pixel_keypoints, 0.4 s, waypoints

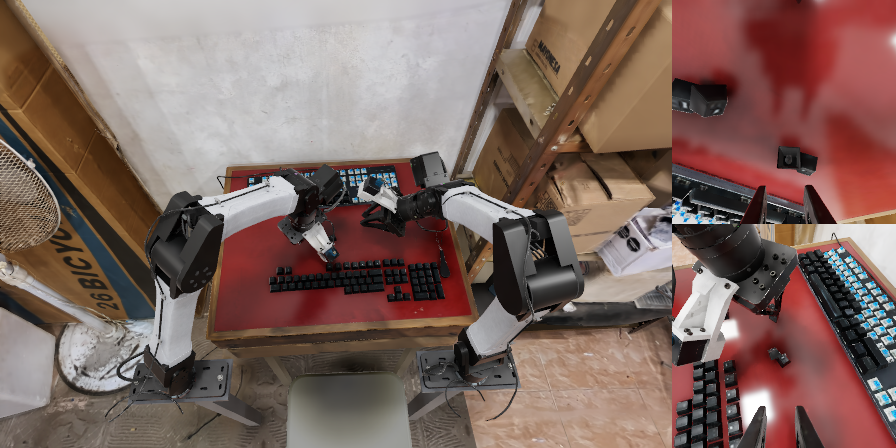R 72 -12 882, -79 21 58, 19 -81 55, 22. L -87 21 946, -11 31 94, -75 60 -28, 26. Camera 853, -1 -54 -84

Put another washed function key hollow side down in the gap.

R576474498529500500531482495 L468491508460522507472508506
